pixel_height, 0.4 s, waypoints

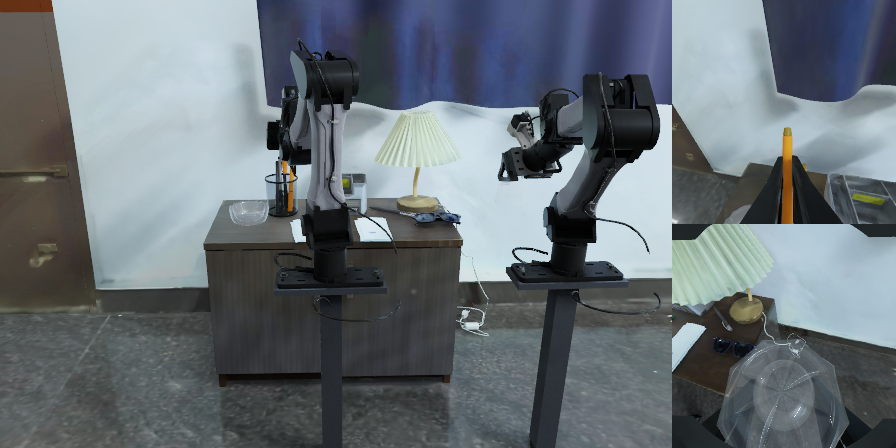R 410 378 1329, -25 59 77, 96 1 30, 60. L -128 290 1439, -22 0 98, 97 8 22, 10. Camera 691, 0 35 94, 100 1 0

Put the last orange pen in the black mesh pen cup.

R513175313500500500489 L284128396500500500498
